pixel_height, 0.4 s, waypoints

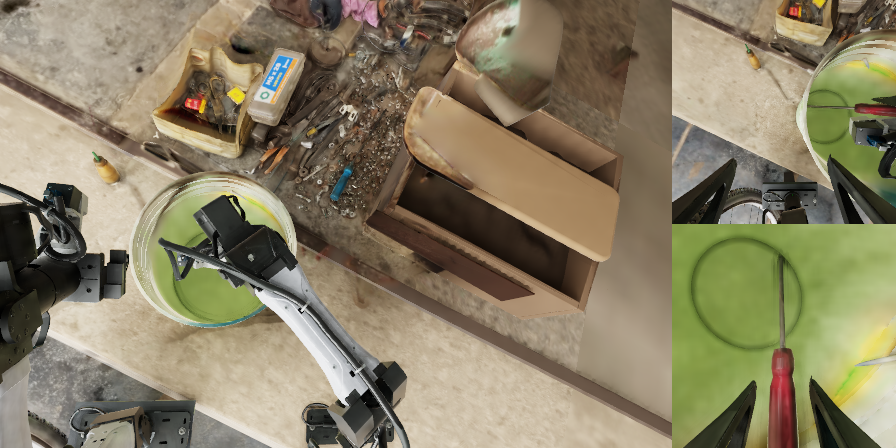R -13 729 194, -4 94 33, -12 -33 94, 52. L -236 601 134, 2 88 48, 100 -2 -2, 92. Camera 908, 21 92 33, 98 -22 0

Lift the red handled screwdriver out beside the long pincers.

R249251148498500501460 L088259307
